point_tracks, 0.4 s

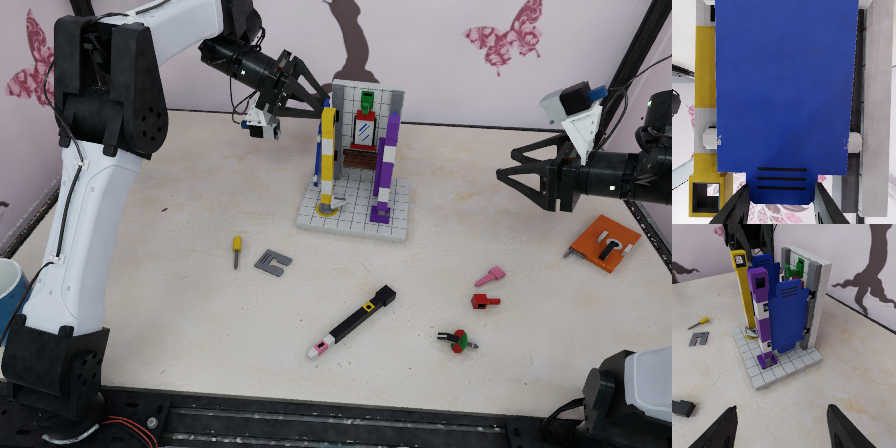R 251 -83 607, -78 -18 60, 59 -54 60, 59. L -28 -197 703, 88 42 20, 15 -66 73, 43. Camera 543, 3 -72 -69
0: (612.1, 175.2, 0.534)
1: (503.3, 179.0, 0.583)
2: (522.7, 153.1, 0.630)
10: (251.7, 67.7, 0.679)
11: (322.5, 95.4, 0.727)
12: (315.6, 113.1, 0.680)

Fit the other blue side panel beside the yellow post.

0: (612.1, 175.2, 0.534)
1: (503.2, 179.2, 0.583)
2: (522.7, 153.2, 0.631)
10: (257.1, 67.2, 0.679)
11: (325.4, 100.9, 0.710)
12: (323.2, 106.5, 0.696)
